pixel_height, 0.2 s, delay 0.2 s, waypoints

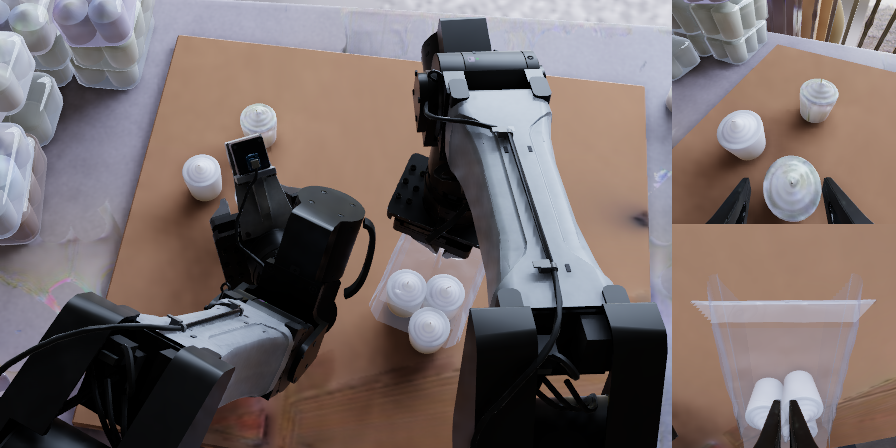R 102 722 328, 0 100 -2, 92 -1 -40, 8. L -84 756 391, -31 49 82, 94 3 34, 54. Camera 806, 0 90 44, 100 0 0

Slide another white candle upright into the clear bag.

R444244084501500500492 L259203036498503497501
